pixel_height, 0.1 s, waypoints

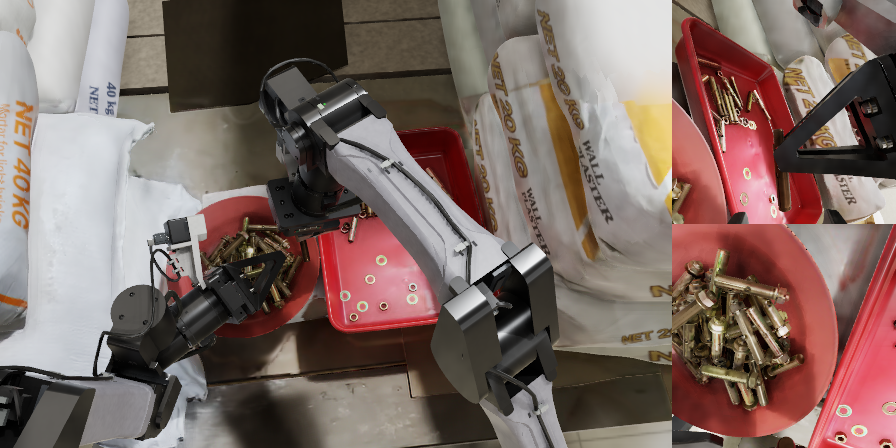R -55 709 336, -23 97 -5, 92 23 30, 9. L -96 710 294, 73 12 67, 41 -86 -29, 39. Camera 934, -1 90 44, 100 2 0

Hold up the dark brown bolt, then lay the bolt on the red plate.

R292215240509503506491 L270261223500500500501
